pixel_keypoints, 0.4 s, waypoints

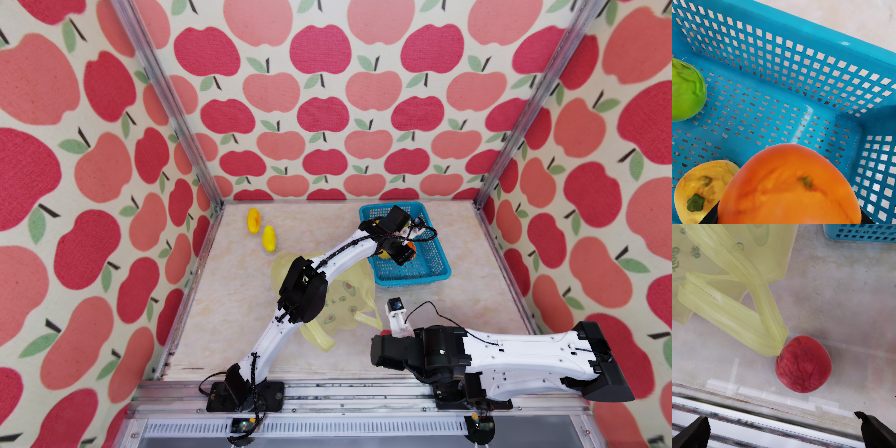R 147 305 710, -14 20 97, 98 -13 17, 93. L 229 89 924, 55 28 79, 49 65 -57, 66. Camera 891, -1 -64 -77

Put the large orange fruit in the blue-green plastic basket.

R575694536537681539581670526 L559542586576558590569544562
